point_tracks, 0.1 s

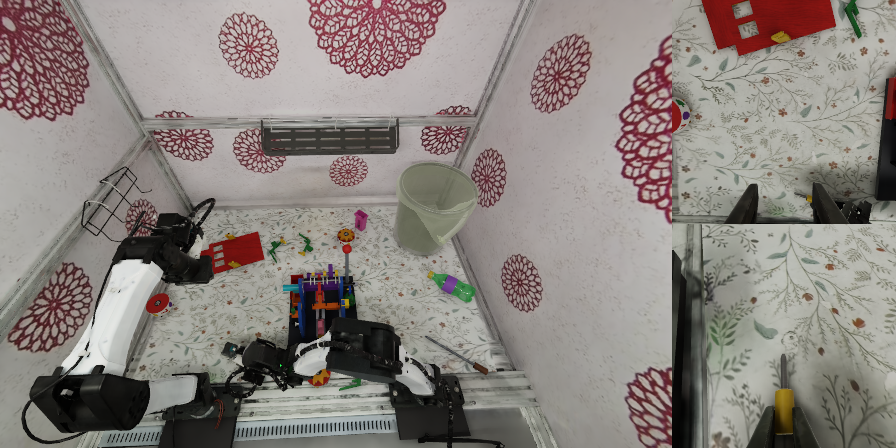R -281 411 789, -78 26 57, 22 -74 63, 12. L -368 145 734, -1 39 92, 100 -5 4, 34. Camera 884, 0 -65 -76
0: (267.3, 363.0, 0.721)
1: (239.7, 367.2, 0.779)
2: (244.5, 355.6, 0.800)
10: (180.9, 265.8, 0.623)
11: (213.5, 275.6, 0.735)
12: (193.8, 276.7, 0.733)

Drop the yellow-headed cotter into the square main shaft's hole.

0: (266.9, 362.3, 0.712)
1: (240.0, 364.3, 0.775)
2: (243.0, 357.1, 0.787)
10: (180.9, 265.8, 0.623)
11: (213.6, 275.6, 0.734)
12: (193.8, 276.7, 0.733)
